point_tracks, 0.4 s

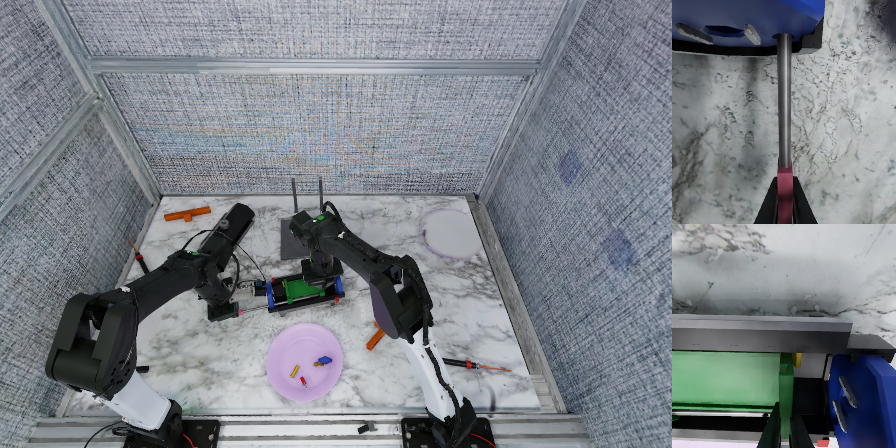R -39 167 941, -3 65 76, 97 -17 18, 7. L -269 234 899, 17 61 77, 25 73 -63, 9. Camera 887, 1 -65 -76
0: (321.9, 259.6, 0.850)
1: (317.3, 285.4, 0.939)
2: (326.8, 283.5, 0.944)
10: (214.3, 291.6, 0.806)
11: (234.7, 317.3, 0.890)
12: (234.0, 307.6, 0.908)

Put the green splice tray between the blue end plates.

0: (320.8, 260.5, 0.849)
1: (317.4, 286.0, 0.938)
2: (324.5, 284.7, 0.941)
10: (221.5, 289.2, 0.811)
11: (241.2, 313.1, 0.898)
12: (240.7, 306.4, 0.910)
